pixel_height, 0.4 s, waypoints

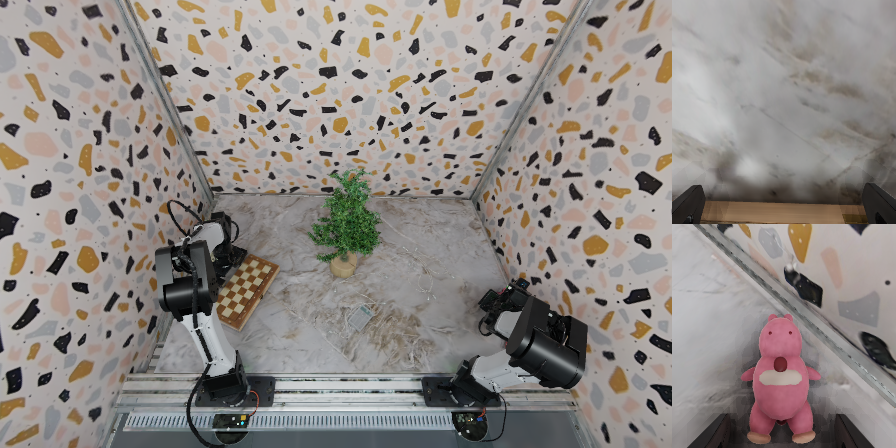R 577 860 385, 52 66 54, 72 0 -69, 66. L -334 852 477, -10 99 0, 39 4 92, 92. Camera 873, 3 77 64, 100 -4 0

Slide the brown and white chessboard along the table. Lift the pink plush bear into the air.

R502300014504499497457 L244276026505514502500
